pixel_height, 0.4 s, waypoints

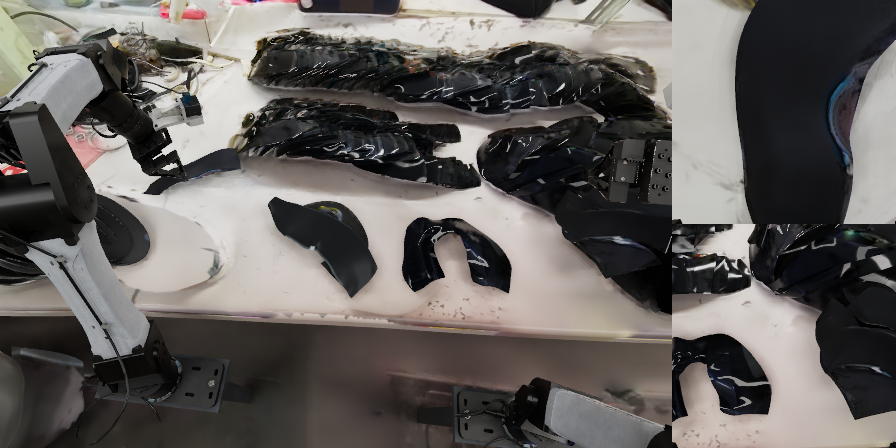R 380 388 259, 4 86 51, 99 1 -10, 95. L -321 628 466, 25 96 9, 47 -3 -88, 94. Camera 703, 2 89 45, 100 -2 0

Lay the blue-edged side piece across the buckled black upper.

R636180315 L170165063494496498499
